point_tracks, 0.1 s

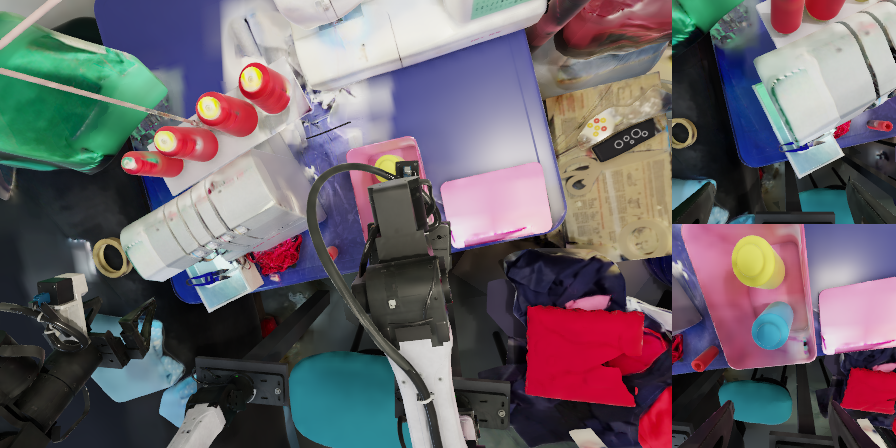R 110 17 633, 16 -19 97, 98 -4 -17, 66. L -328 125 641, 19 -55 81, 97 -1 -23, 92. Camera 839, -24 10 -97
0: (408.7, 256.6, 0.517)
1: (379.9, 236.5, 0.641)
2: (437.7, 234.6, 0.626)
10: (65.8, 371.2, 0.543)
11: (153.8, 307.1, 0.628)
12: (91.5, 304.3, 0.654)

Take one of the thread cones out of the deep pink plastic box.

0: (398.7, 244.2, 0.531)
1: (374.9, 227.6, 0.655)
2: (431.2, 227.3, 0.638)
